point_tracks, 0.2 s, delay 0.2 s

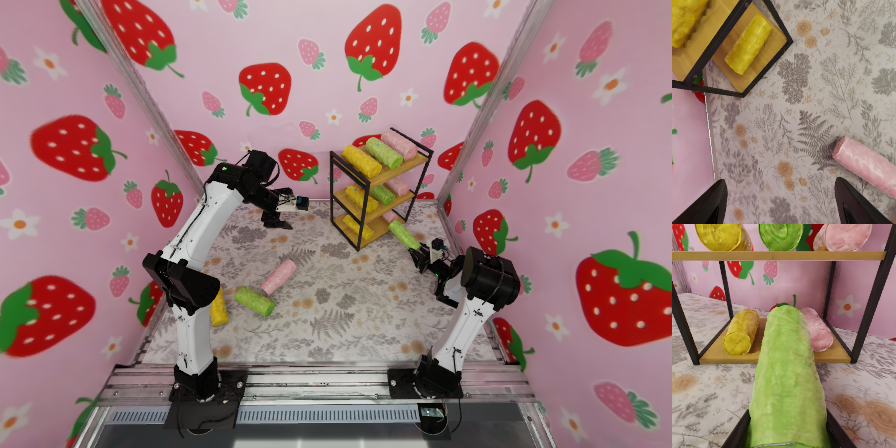R 307 91 861, -56 -59 59, 83 -43 35, 37. L -145 -26 714, 44 36 82, -13 93 -34, 77. Camera 799, 0 -64 -77
0: (440.6, 269.3, 0.791)
1: (409.6, 251.0, 0.851)
2: (419.9, 244.1, 0.871)
10: (264.5, 199.2, 0.615)
11: (287.9, 230.2, 0.697)
12: (293.8, 202.4, 0.730)

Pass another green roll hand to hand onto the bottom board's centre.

0: (416.7, 250.2, 0.849)
1: (391.1, 235.1, 0.922)
2: (397.5, 231.4, 0.935)
10: (264.1, 199.0, 0.612)
11: (287.8, 230.0, 0.694)
12: (293.7, 201.9, 0.727)
